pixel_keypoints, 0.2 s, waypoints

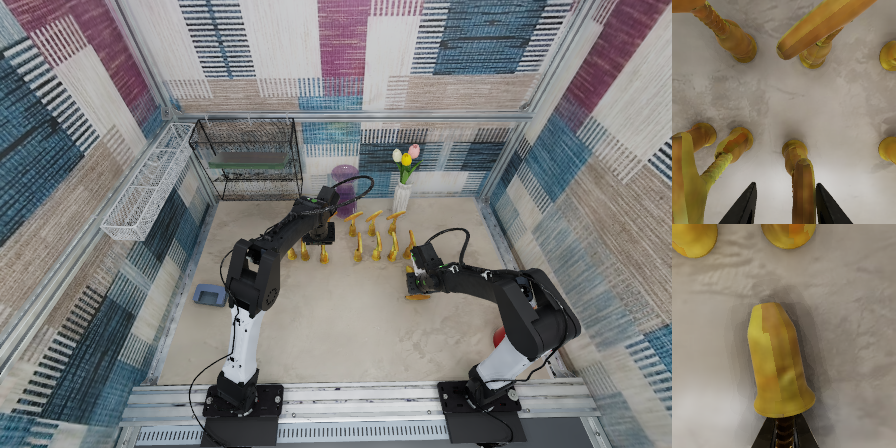R 267 203 952, -2 28 96, 100 -4 4, 10. L -54 59 958, -1 38 92, 100 -2 2, 38. Camera 883, -1 -63 -78

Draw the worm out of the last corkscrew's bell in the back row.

R592591509578598506583598506 L482505499492524499478525499
